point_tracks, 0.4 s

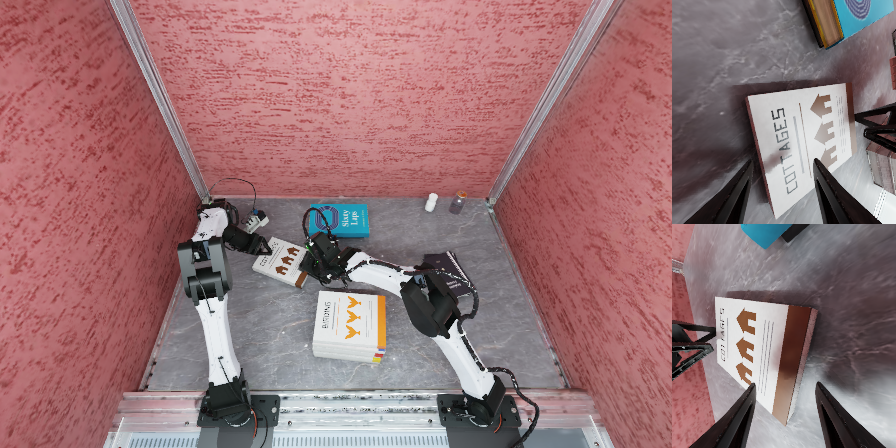R -89 147 1024, -47 19 86, 80 49 33, 58. L -248 93 1066, 58 45 68, 74 7 -67, 60. Camera 925, 1 -63 -77
0: (325.1, 266.1, 0.921)
1: (298.8, 263.6, 1.011)
2: (318.6, 274.1, 1.037)
10: (235.3, 236.3, 0.984)
11: (270.4, 252.7, 1.039)
12: (256.7, 249.6, 1.093)

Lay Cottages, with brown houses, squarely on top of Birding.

0: (319.0, 267.6, 0.937)
1: (294.2, 264.9, 1.028)
2: (313.4, 275.6, 1.053)
10: (238.5, 240.0, 0.993)
11: (273.1, 256.3, 1.047)
12: (259.4, 252.9, 1.102)
